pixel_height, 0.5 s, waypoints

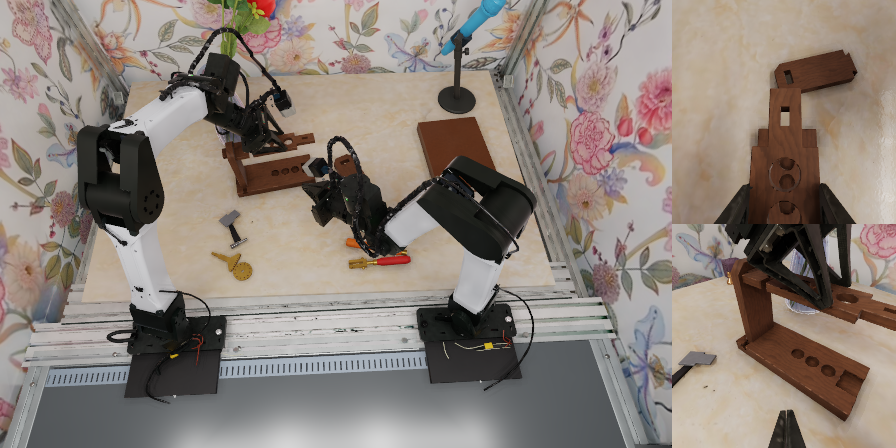R -76 725 483, -74 28 61, 64 0 77, 0. L -140 690 594, 66 74 16, 21 2 -98, 46. Camera 829, -1 88 47, 100 1 0

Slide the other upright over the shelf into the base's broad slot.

R307188104500500500500 L283140140499502498497
